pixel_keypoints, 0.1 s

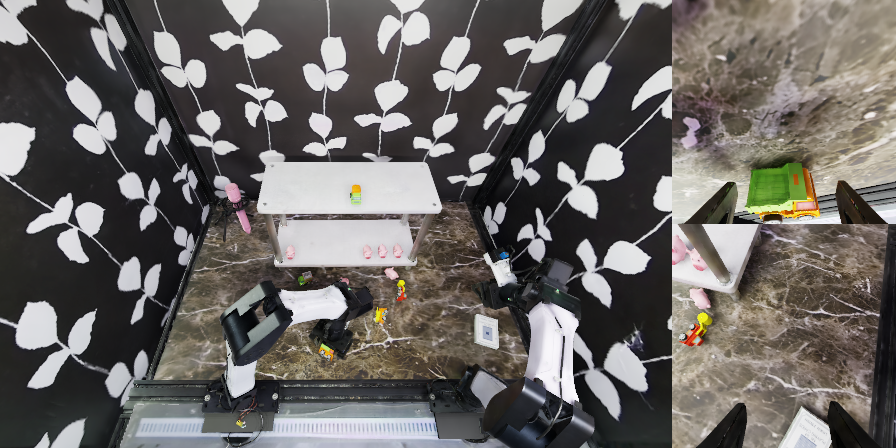R 422 175 797, -19 0 98, 96 -20 19, 58. L -22 370 831, -16 79 59, 86 40 -31, 69. Camera 906, 1 -63 -78

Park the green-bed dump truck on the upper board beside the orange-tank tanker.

R682608500634597499660586501 L498653503503699503480678500
